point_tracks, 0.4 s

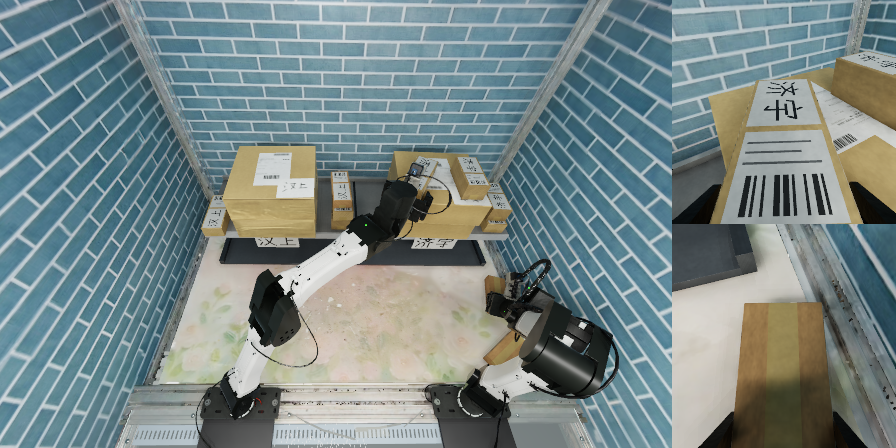R 542 252 916, 18 -7 98, 96 22 -16, 56. L 207 -94 747, 48 -55 69, 87 40 -29, 78. Camera 881, 2 -64 -77
0: (514.4, 313.3, 0.798)
1: (486.1, 296.3, 0.922)
2: (510.1, 302.3, 0.909)
10: (397.7, 212.5, 0.665)
11: (429.3, 196.4, 0.733)
12: (395.3, 183.2, 0.761)

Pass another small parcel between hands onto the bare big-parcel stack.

0: (515.9, 311.8, 0.790)
1: (492.8, 296.3, 0.910)
2: (504.0, 298.7, 0.905)
10: (383.7, 228.6, 0.620)
11: (423.6, 213.6, 0.680)
12: (387.2, 203.6, 0.729)
